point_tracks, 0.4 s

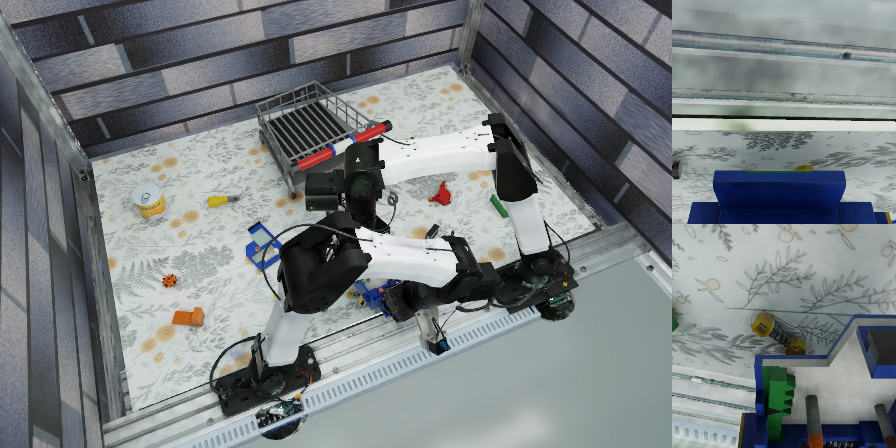R 49 77 988, 2 76 65, 85 -36 39, 17. L 120 154 981, -32 26 91, -84 36 -40, 48. Camera 955, 0 -59 -81
0: (360.6, 216.2, 0.910)
1: (352.5, 265.4, 0.981)
2: (367.7, 258.1, 0.996)
10: (424.4, 292.6, 0.871)
11: (381.8, 307.7, 0.967)
12: (408.6, 293.4, 0.994)

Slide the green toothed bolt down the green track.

0: (360.5, 213.9, 0.907)
1: (350.9, 262.9, 0.978)
2: (365.9, 255.9, 0.993)
10: (424.4, 292.6, 0.871)
11: (383.9, 306.6, 0.969)
12: (406.7, 294.4, 0.992)
